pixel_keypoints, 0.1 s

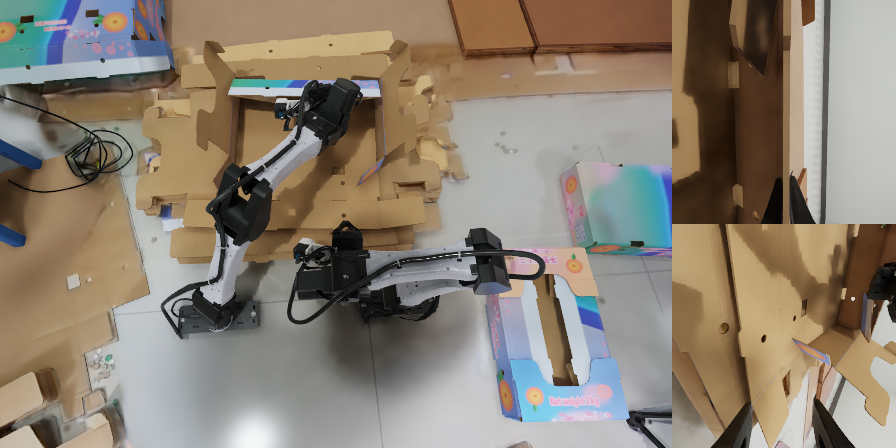R 23 20 881, -2 -57 82, 1 -82 -57, 41. L -71 -349 989, -39 -68 62, 2 -68 -73, 3. Camera 1017, 3 -36 -93

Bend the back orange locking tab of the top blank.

R512564500509530502510495498 L490335501472298504472305498
